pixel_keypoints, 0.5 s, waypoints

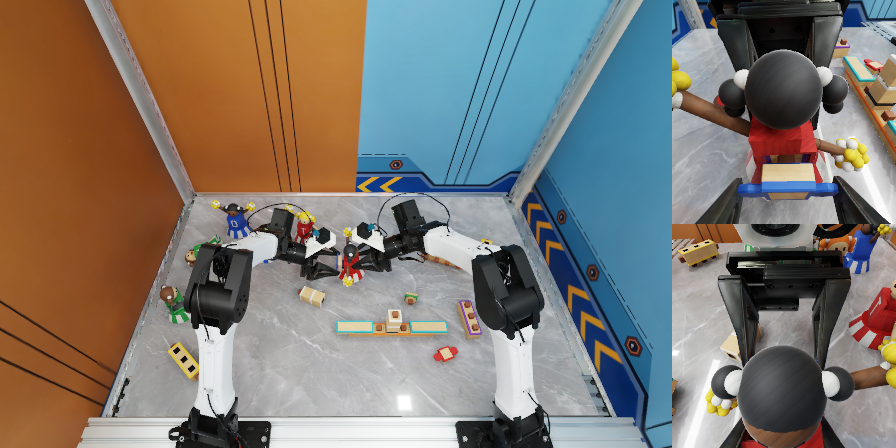R 54 98 946, -87 34 37, -1 -75 67, 40. L -2 108 955, 92 26 28, -2 76 -65, 63. Camera 883, 0 -64 -77

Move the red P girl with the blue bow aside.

R559534502519559516518549488 L459542503500568518501548491
